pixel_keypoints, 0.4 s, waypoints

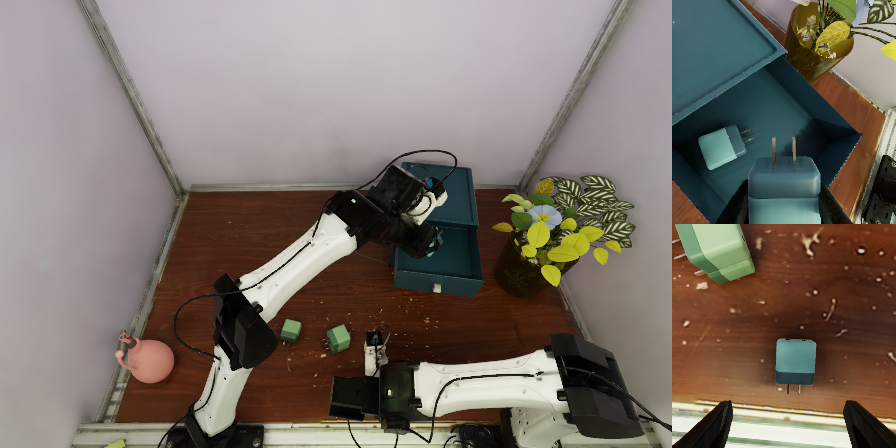R 81 345 761, -4 29 96, 100 -6 6, 78. L 190 35 763, 68 24 69, 57 42 -70, 40. Camera 893, 0 -63 -78

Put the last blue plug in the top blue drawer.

R550760500516746503565742500 L577508503618525509601514495
